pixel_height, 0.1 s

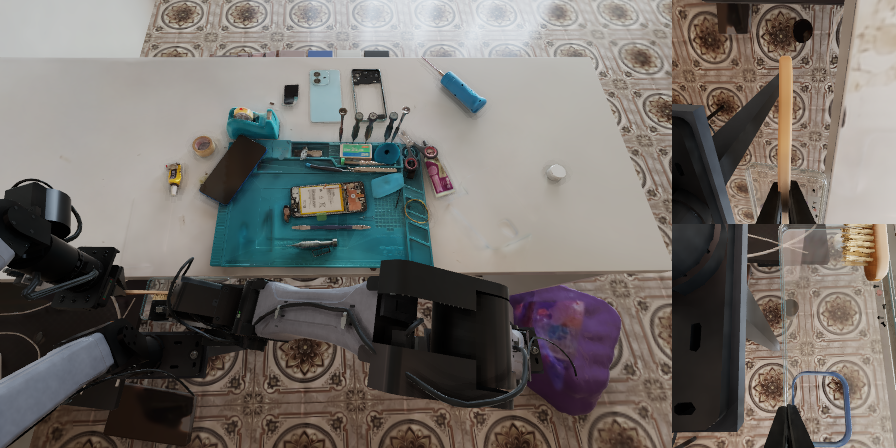R -228 612 30, -56 83 -2, 0 2 100, 2. L -398 574 74, -1 99 -15, 1 15 99, 6. Camera 607, 1 94 34, 100 -1 0

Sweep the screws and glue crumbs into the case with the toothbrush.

R213315000503502501498 L117289034498501500494
